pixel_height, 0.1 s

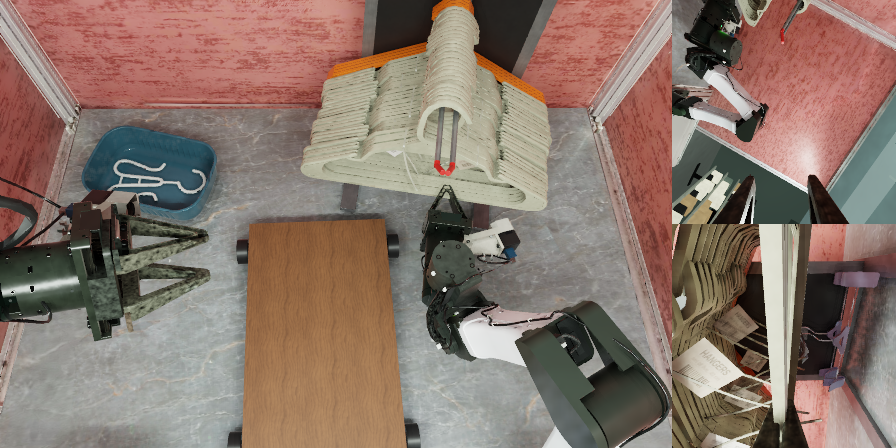R 188 748 433, 15 4 99, 0 100 -4, 5. L -123 426 181, 94 22 26, 7 -86 50, 39. Camera 913, 1 89 45, 100 -1 0

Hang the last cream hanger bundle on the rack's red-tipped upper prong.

R448194154501500500495 L193257487500500500501
